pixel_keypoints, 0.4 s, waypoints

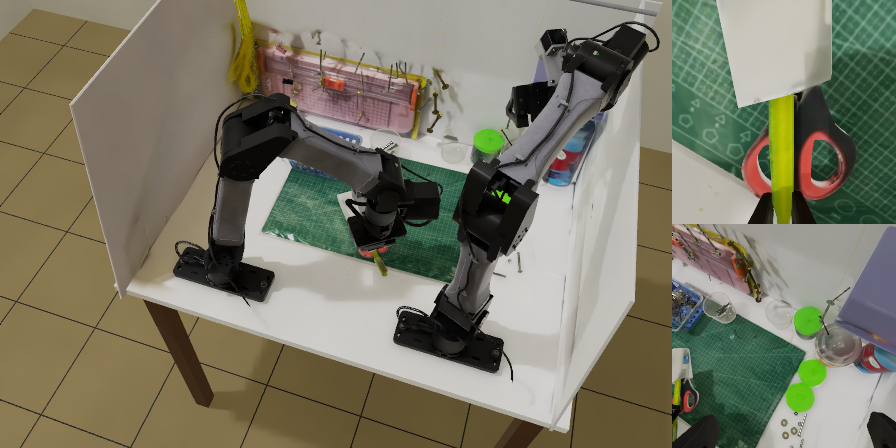R 350 -206 1088, -19 -8 98, 97 -14 18, 92. L 75 42 1263, -5 44 89, 95 -25 18, 13. Camera 1083, 0 -59 -81

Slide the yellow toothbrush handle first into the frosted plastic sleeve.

R736312500669330500727320500 L539471515538509514527515514
